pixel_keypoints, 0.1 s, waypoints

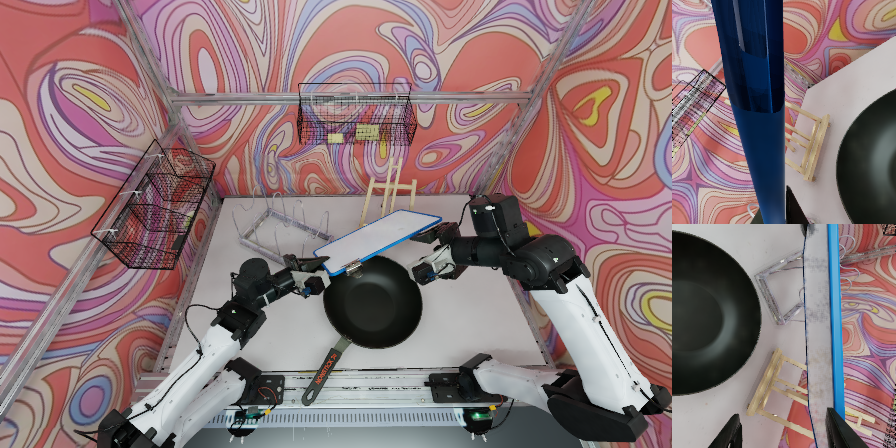R 189 56 622, -60 6 80, -34 -92 -19, 51. L -28 93 686, 83 -39 41, 31 92 24, 6. Camera 884, 0 -63 -78

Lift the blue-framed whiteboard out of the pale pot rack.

R634535499586552499578513498 L447591510489564515488554519
